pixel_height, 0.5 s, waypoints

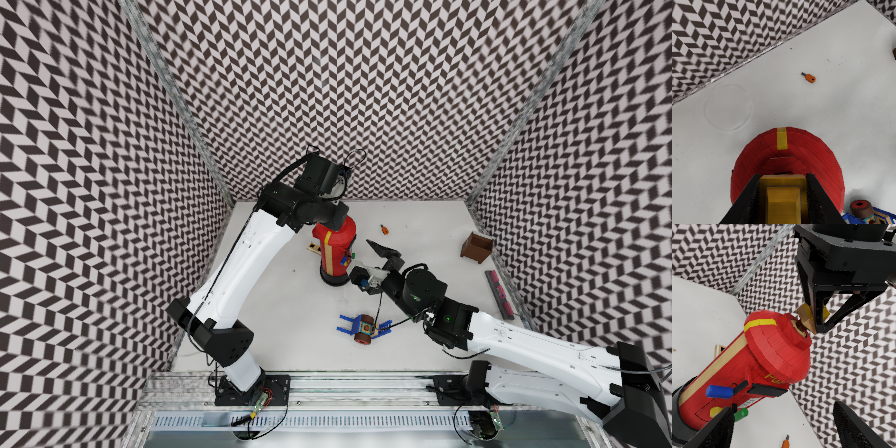R 66 510 312, -58 12 81, 48 -75 45, 71. L -2 464 417, 33 75 58, 85 3 -53, 32. Camera 797, -1 78 63, 100 1 0

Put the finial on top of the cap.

R363254288500500500501 L336213329499500501468
